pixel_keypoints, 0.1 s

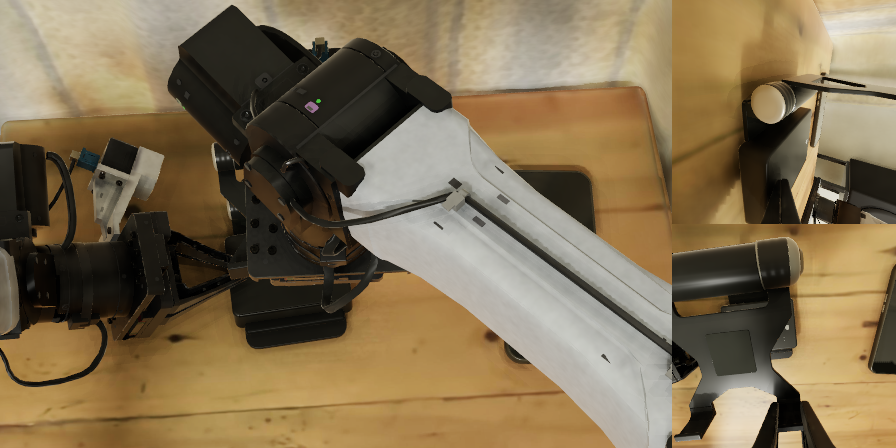R -3 20 717, 0 24 97, 100 -4 1, 17. L -83 37 827, 88 -4 48, 41 -43 -80, 0. Camera 807, 0 -39 -92

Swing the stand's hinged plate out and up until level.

R498474491474545492518542493 L248595507397577515387593514
